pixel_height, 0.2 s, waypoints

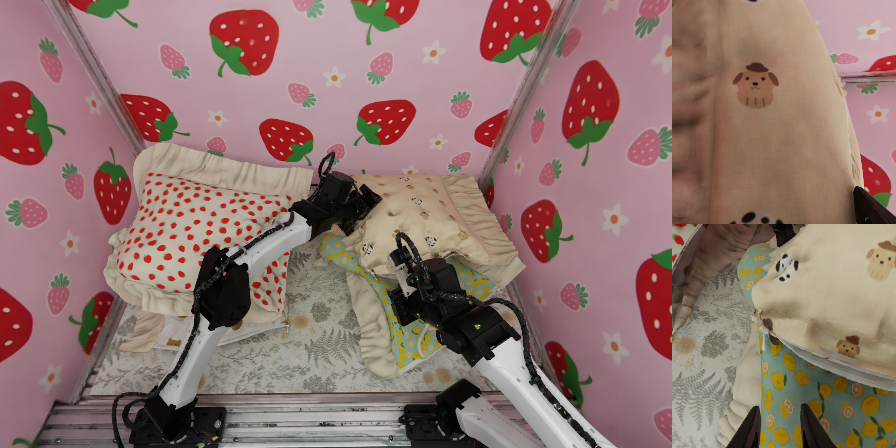R 134 670 351, -33 69 64, 88 -1 47, 28. L 88 697 618, 64 54 54, 55 -82 18, 93. Camera 876, 0 78 63, 100 0 0

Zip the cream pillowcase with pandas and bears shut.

R390286209506507505501 L368211177499501501501
